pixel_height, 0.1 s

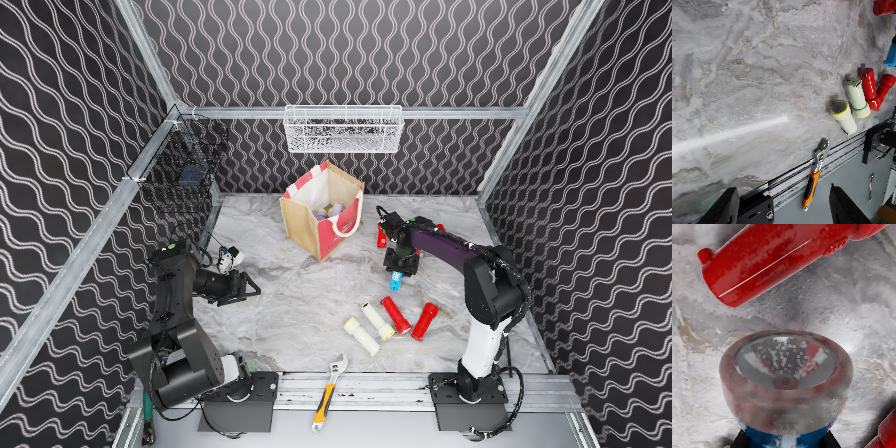R 202 818 452, 3 100 4, 95 -1 -32, 34. L -237 713 329, 60 79 13, 80 -60 0, 59. Camera 891, 0 78 63, 100 0 0

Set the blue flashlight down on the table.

R390274101502498519466 L249294179500500500501
